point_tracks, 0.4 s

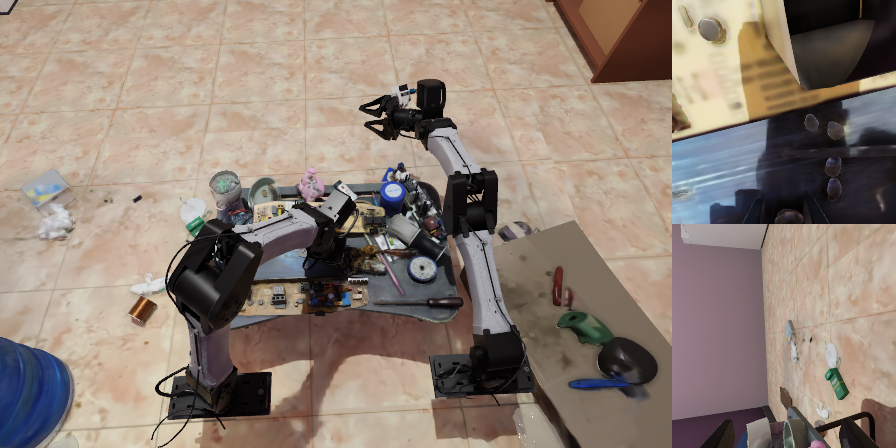R 83 -295 1068, -88 -19 43, 28 51 81, 60. L -25 78 968, 6 31 95, 98 17 -12, 24. Camera 888, -2 -50 -86
0: (408.4, 120.0, 1.016)
1: (363.1, 105.5, 1.035)
2: (369.4, 126.9, 1.100)
10: (321.1, 242.4, 0.854)
11: (334.3, 256.9, 0.965)
12: (317.3, 253.7, 0.970)

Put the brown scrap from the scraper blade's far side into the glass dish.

0: (408.4, 120.1, 1.016)
1: (363.0, 105.4, 1.035)
2: (369.4, 126.9, 1.100)
10: (321.0, 242.3, 0.853)
11: (333.5, 256.5, 0.965)
12: (318.4, 253.7, 0.969)
